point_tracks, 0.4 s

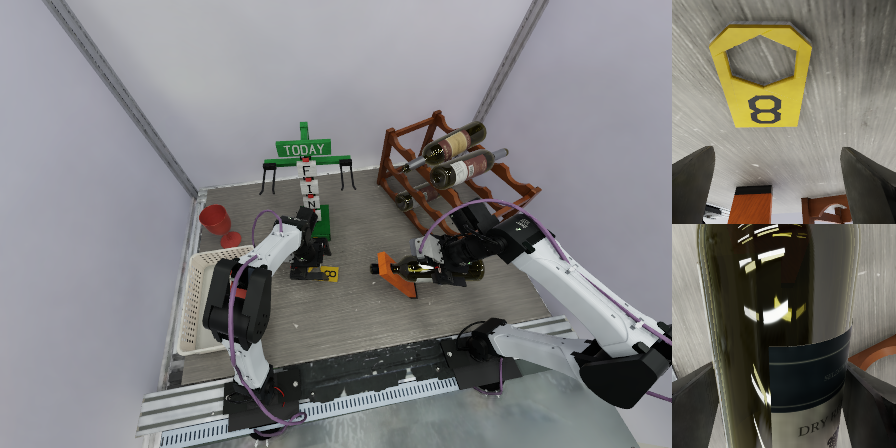R 274 119 693, -43 41 80, -1 -89 45, 74. L -37 138 835, 19 52 83, 8 -85 52, 81. Camera 824, -1 -54 -84
0: (475.8, 253.6, 0.596)
1: (440.7, 285.2, 0.671)
2: (434.2, 251.5, 0.714)
10: (315.2, 250.1, 0.735)
11: (326.1, 252.2, 0.861)
12: (322.9, 281.2, 0.809)

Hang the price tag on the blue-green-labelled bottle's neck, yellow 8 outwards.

0: (475.8, 253.6, 0.596)
1: (440.5, 284.2, 0.672)
2: (434.4, 252.4, 0.713)
10: (317.2, 256.2, 0.756)
11: (327.3, 258.5, 0.881)
12: (324.3, 286.6, 0.827)
